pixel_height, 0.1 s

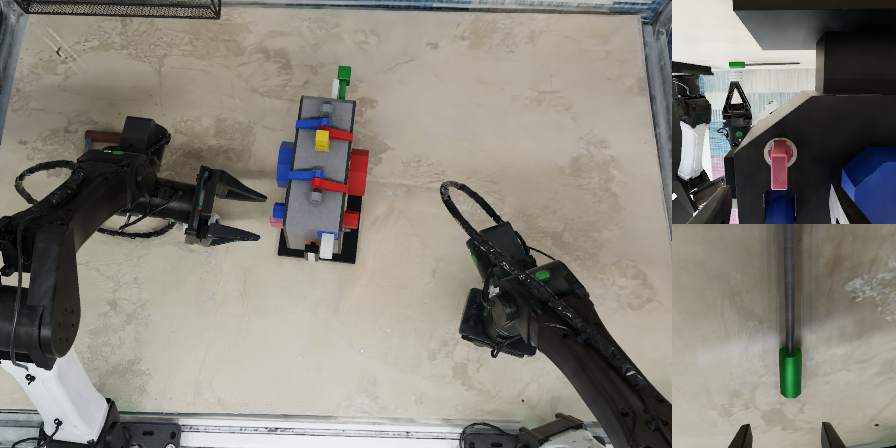R 226 939 133, -1 100 -4, 95 0 -31, 40. L -112 889 292, 96 26 -12, 12 -1 99, 53. Camera 1002, 1 95 30, 100 -1 0

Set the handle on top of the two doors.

R487333063500500500499 L253217114500500500501
